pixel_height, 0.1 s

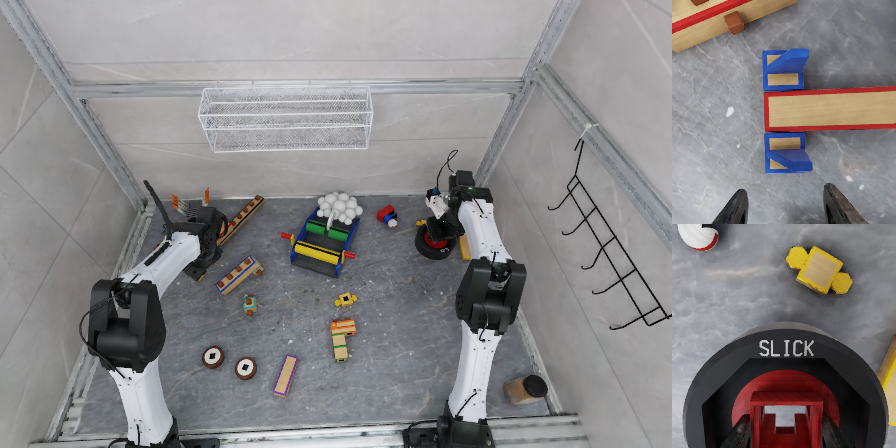R 314 813 591, -5 96 27, 96 -2 28, 39. L -367 840 494, -39 89 23, 50 0 86, 45. Camera 912, 2 79 61, 100 -2 0

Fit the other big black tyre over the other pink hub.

R435239082497500500461 L198267071500500500501
